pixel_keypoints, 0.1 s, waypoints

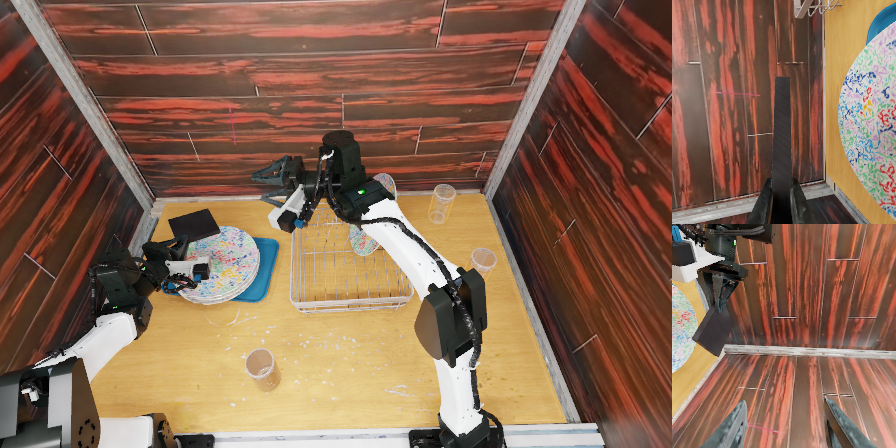R -150 -75 724, -98 2 17, -15 -65 -74, 56. L -368 41 861, 29 -59 75, -4 78 63, 12. Camera 898, -2 -64 -77

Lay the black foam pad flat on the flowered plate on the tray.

R510431490458455500447410494 L326588548358541539356533548
